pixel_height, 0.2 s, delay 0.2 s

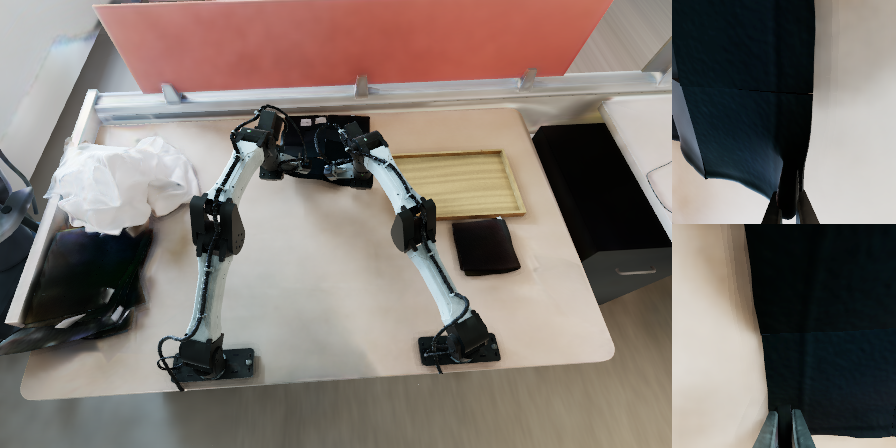R 80 941 648, 2 98 21, 7 -21 98, 8. L -179 886 656, 6 94 33, -7 34 -94, 8. Camera 956, 0 88 47, 100 0 0

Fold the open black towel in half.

R363178045503501499492 L277174057497500504492
